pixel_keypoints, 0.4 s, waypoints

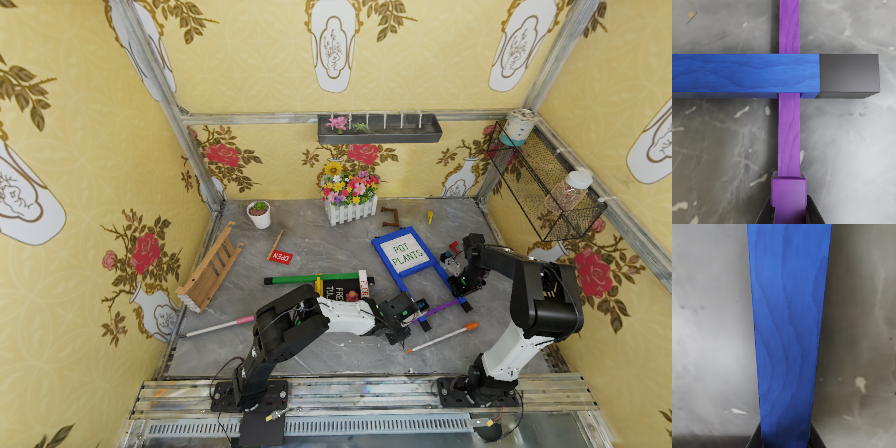R 409 231 941, -1 61 79, 92 -30 25, 20. L 201 317 869, 47 37 80, 39 73 -57, 17. Camera 889, -1 -65 -76

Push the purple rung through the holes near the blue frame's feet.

R634580504617608503623605498 L557643508570653513567644502
